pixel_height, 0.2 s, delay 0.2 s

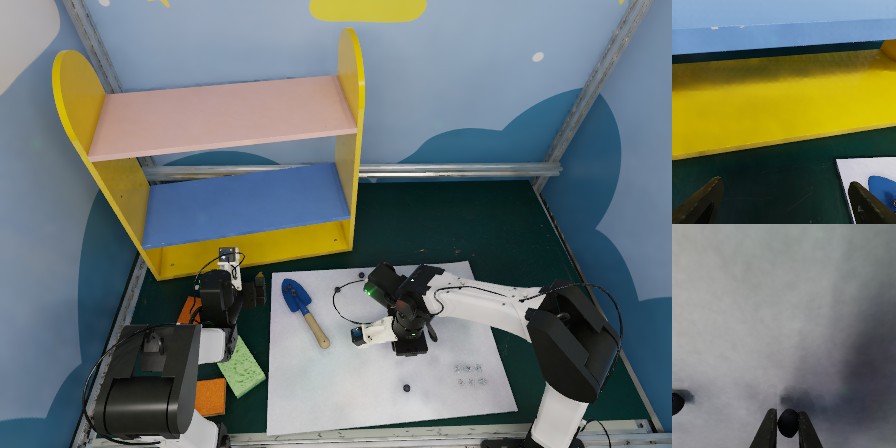R 159 844 349, 1 100 -1, -10 1 100, 13. L -214 808 504, 1 46 89, 100 -3 0, 92. Camera 875, 1 77 64, 100 -2 0

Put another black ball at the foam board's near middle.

R401349025501501501495 L240276068
